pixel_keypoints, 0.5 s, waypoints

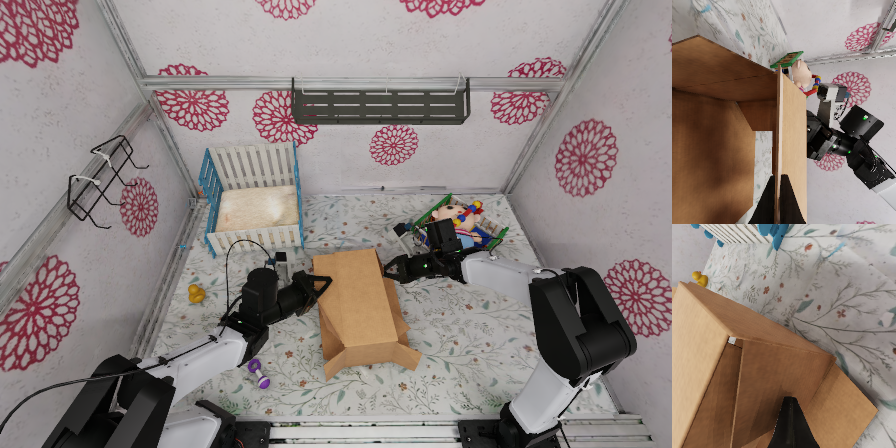R 130 126 816, -77 22 60, 61 -4 79, 0. L -22 138 732, 76 -26 60, 33 -64 -69, 3. Camera 803, -1 -64 -77

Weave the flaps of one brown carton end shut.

R589562487544571489548569489 L448616500492583503490588497
